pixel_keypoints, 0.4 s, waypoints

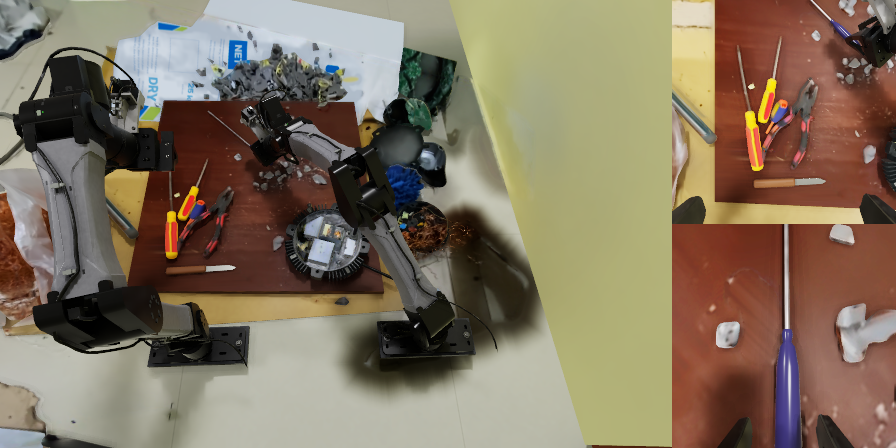R -202 -203 1074, -47 0 88, 69 -62 36, 39. L -346 -121 711, -3 1 100, 100 -4 3, 92. Camera 888, 2 -49 -87

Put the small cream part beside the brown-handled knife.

R467357462446391466457373465 L278382500
